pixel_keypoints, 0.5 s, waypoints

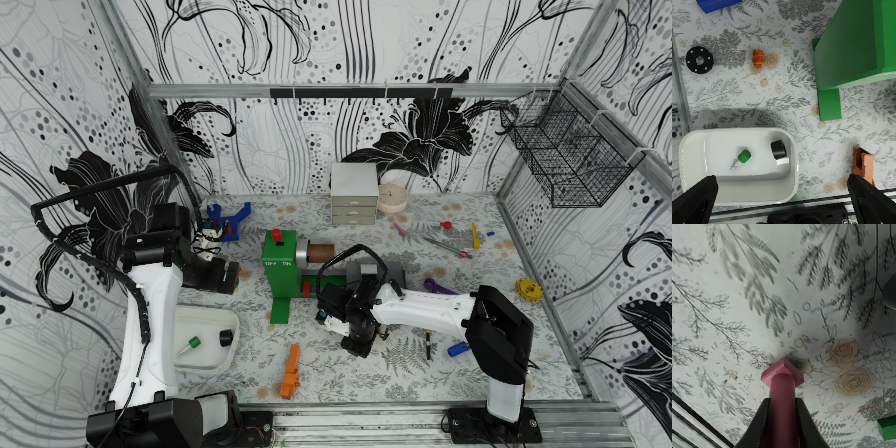R 60 307 827, 1 64 76, 42 -70 58, 20. L -274 124 725, 5 34 94, 99 10 -8, 94. Camera 884, 0 -64 -77

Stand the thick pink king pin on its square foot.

R525654508521688513524675502 L353566500403587500354579500
